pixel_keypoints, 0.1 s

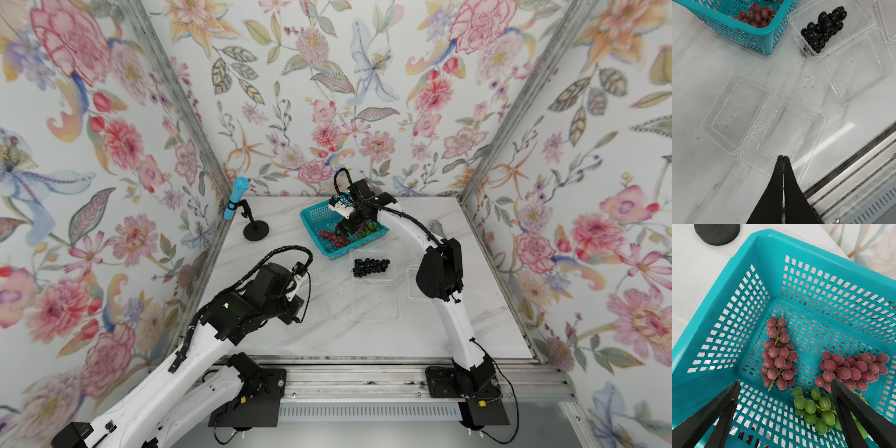R 31 7 873, -44 29 85, 57 -64 51, 89. L -118 220 654, 30 19 93, 83 43 -36, 0. Camera 797, 0 -64 -77

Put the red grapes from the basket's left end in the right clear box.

R518499560495528551511499555 L437621500
